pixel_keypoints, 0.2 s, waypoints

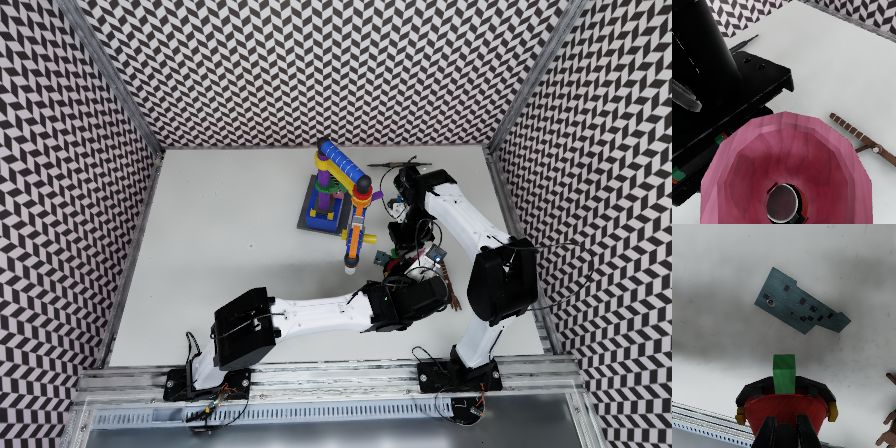R 168 72 913, -15 63 76, 96 -8 26, 14. L 188 99 840, 35 -41 84, 82 57 -6, 34. Camera 943, 2 -49 -87

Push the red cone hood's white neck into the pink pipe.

R580501502562547501568545497 L569606500582566501575559499
